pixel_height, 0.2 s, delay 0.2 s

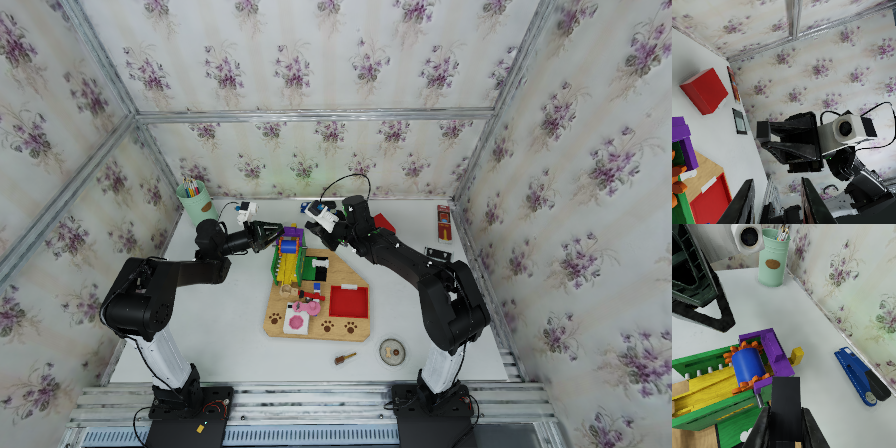R -60 673 548, -74 45 50, 47 -18 86, 20. L -165 658 530, 93 -4 35, 6 -96 -27, 32. Camera 887, 0 77 64, 100 0 0

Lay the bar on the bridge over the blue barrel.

R301226232503492498480 L279229229500500500501
